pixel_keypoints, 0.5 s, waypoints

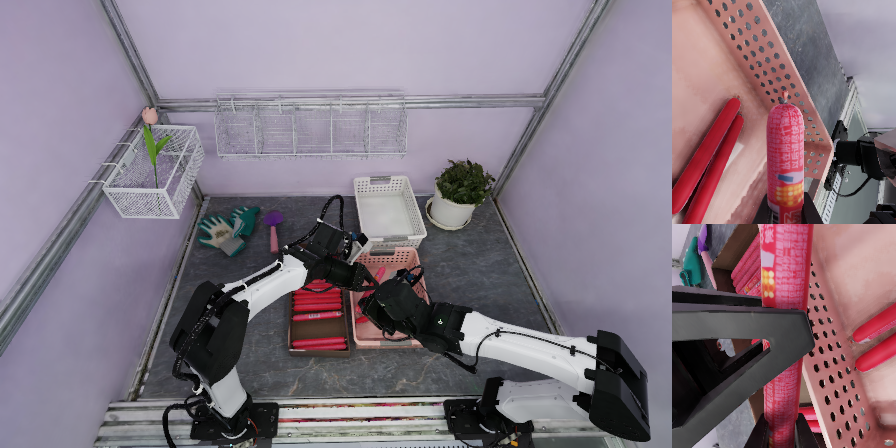R 69 202 776, -51 1 86, 64 67 37, 16. L 96 159 806, 84 38 40, 47 -11 -88, 16. Camera 870, 0 -64 -77

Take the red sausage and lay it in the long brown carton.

R579635483533628462547632480 L472592479507626502503618493
